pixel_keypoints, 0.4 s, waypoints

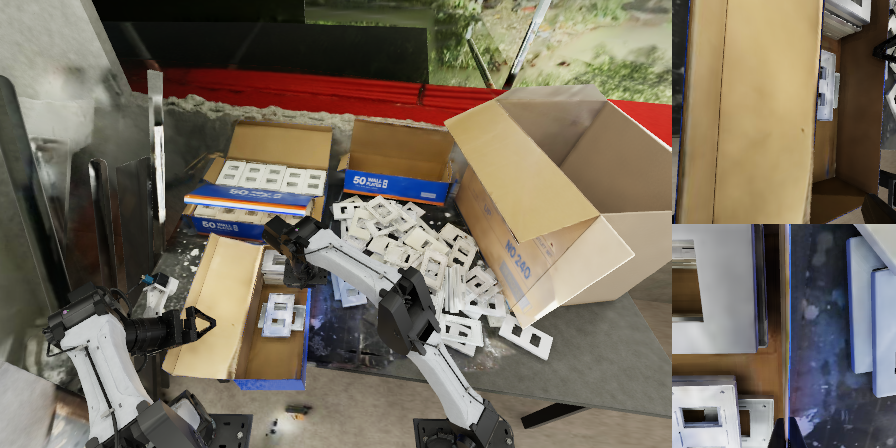R -71 156 856, 0 51 86, 100 2 -2, 3. L -296 221 692, 45 20 87, 86 -36 -37, 89. Camera 841, 3 -64 -76

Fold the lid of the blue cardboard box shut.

R469562504470591502475591502 L332635440400616478353647447
